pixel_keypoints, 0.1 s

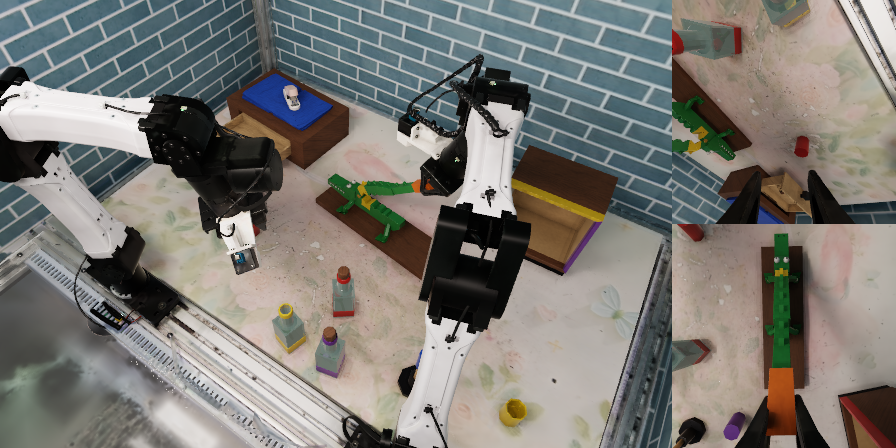R 165 -67 832, -30 35 89, 68 -57 46, 18. L -144 8 790, 19 46 87, -95 32 3, 38. Camera 817, 0 -62 -78

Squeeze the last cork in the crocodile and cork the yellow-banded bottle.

R628395500587452501597437498 L381396574389486536421466550
